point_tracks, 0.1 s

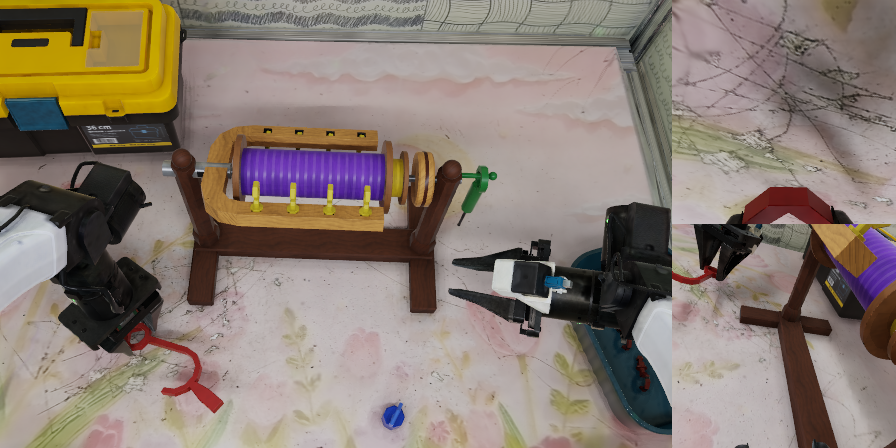R 143 61 719, -94 -12 32, 17 -98 14, 26. L -247 138 793, 11 60 79, 62 -67 42, 34. Camera 843, 4 -43 -90
0: (576.8, 295.0, 0.681)
1: (460.5, 298.7, 0.716)
2: (466.3, 258.4, 0.722)
10: (96.7, 283.7, 0.699)
11: (152.4, 319.4, 0.805)
12: (119.8, 351.5, 0.782)

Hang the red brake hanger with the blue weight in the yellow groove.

0: (554.0, 302.0, 0.678)
1: (439.6, 303.1, 0.722)
2: (445.2, 262.8, 0.720)
10: (100.8, 247.2, 0.704)
11: (153.1, 302.6, 0.795)
12: (139.5, 312.9, 0.788)
